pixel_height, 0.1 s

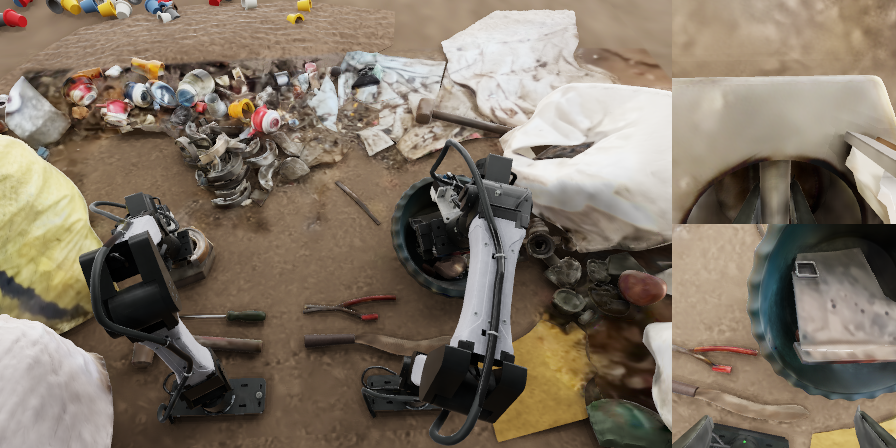R 227 656 390, -9 94 32, 97 1 24, 91. L -378 867 466, 0 96 29, 94 -10 33, 17. Camera 901, 2 83 55, 100 -2 0

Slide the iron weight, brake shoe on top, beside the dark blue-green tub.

R442243244500500500501 L192248056506508496483
